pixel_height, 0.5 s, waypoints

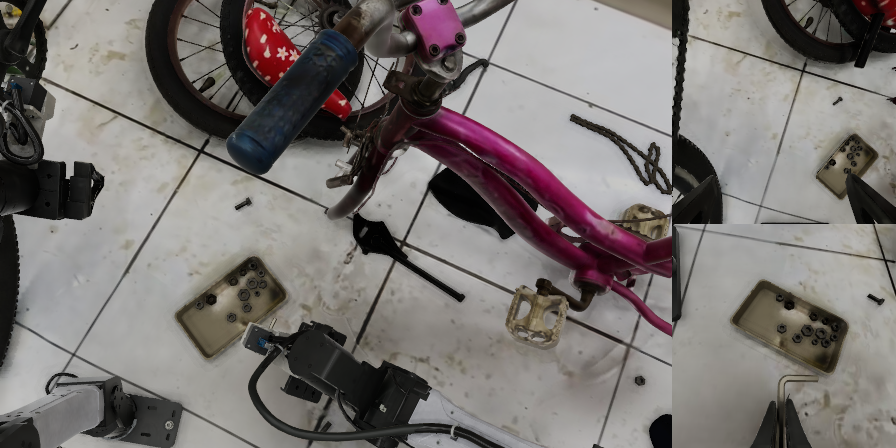R -80 859 102, -62 68 38, 41 -14 90, 5. L -341 656 281, 9 87 48, 99 -2 -16, 92. Camera 963, 0 95 32, 100 0 0

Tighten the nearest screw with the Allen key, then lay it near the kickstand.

R278342119502501504495 L060177307
